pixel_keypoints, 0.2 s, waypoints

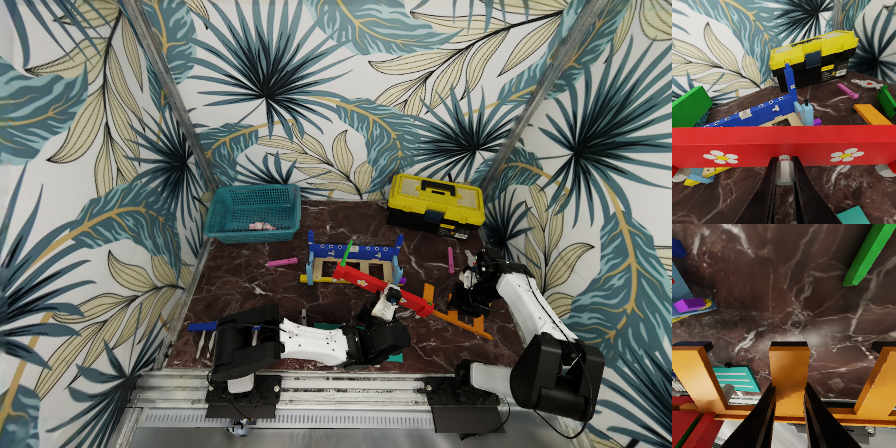R 360 259 817, -24 58 78, 92 40 -2, 29. L 129 208 775, 25 -54 80, 92 40 -1, 17. Camera 893, 2 -63 -78

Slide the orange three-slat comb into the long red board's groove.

R640602499612622500618625500 L539660500547609500541605500
